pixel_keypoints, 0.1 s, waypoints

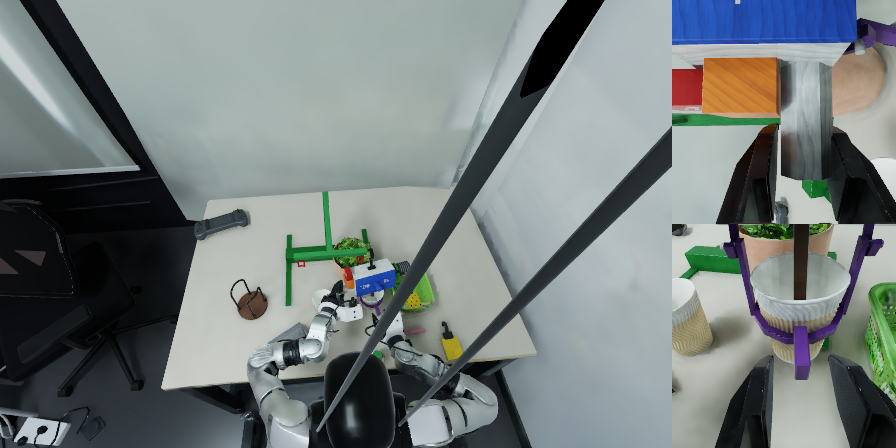R 134 281 946, -29 -48 83, 95 -22 20, 32. L 17 192 935, 31 -52 80, 10 85 52, 24. Camera 1023, -1 -62 -78

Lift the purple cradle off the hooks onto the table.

R559678509533637508551628509 L493638501506597494505590507
